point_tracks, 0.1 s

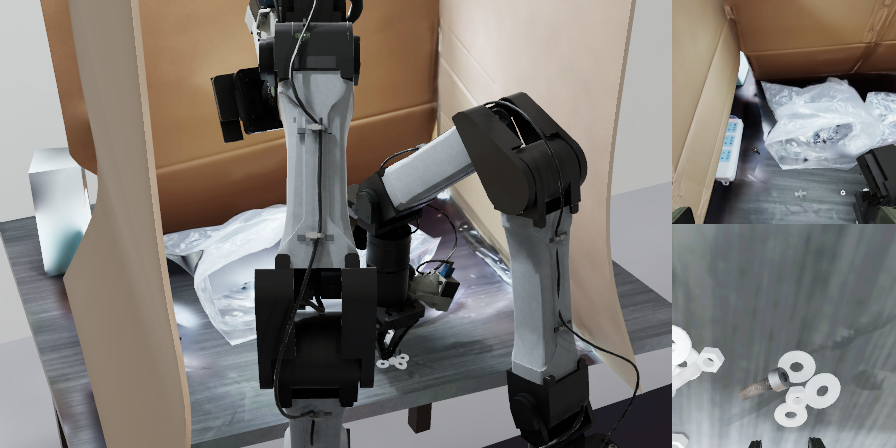R 64 170 1355, -3 86 52, 50 46 -73, 24. L -77 -124 1076, -33 9 94, 92 -19 34, 92. Camera 844, 0 -87 -49
0: (386.7, 275.2, 1.293)
1: (373.5, 338.3, 1.371)
2: (390.4, 355.7, 1.339)
10: (298.8, 87.9, 0.963)
11: (313.5, 104.0, 1.095)
12: (217.4, 119.4, 1.056)

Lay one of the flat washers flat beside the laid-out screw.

0: (385.2, 283.5, 1.302)
1: (374.5, 347.9, 1.378)
2: (391.9, 364.8, 1.344)
10: (299.0, 87.8, 0.963)
11: (313.7, 103.9, 1.095)
12: (217.5, 119.1, 1.056)
